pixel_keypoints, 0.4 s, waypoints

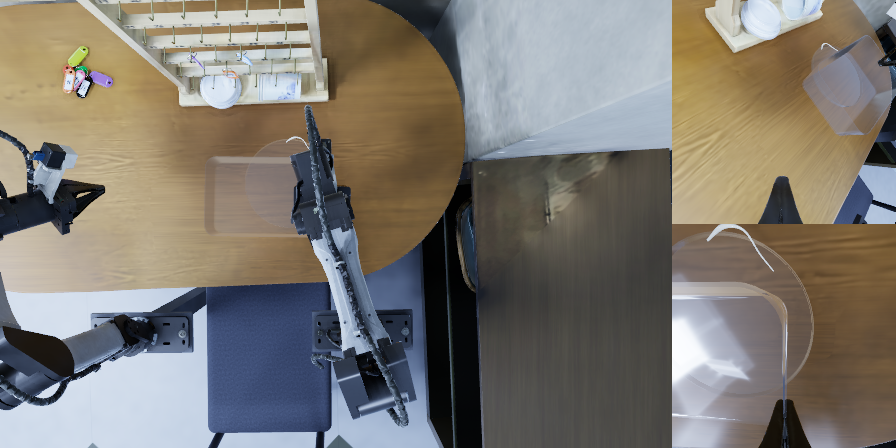R -31 -47 1019, -7 -14 99, 100 1 8, 3. L -427 -60 949, 67 -31 67, 70 58 -42, 0. Camera 1104, 1 2 -100

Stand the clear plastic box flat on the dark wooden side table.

R579534473560518477569524477
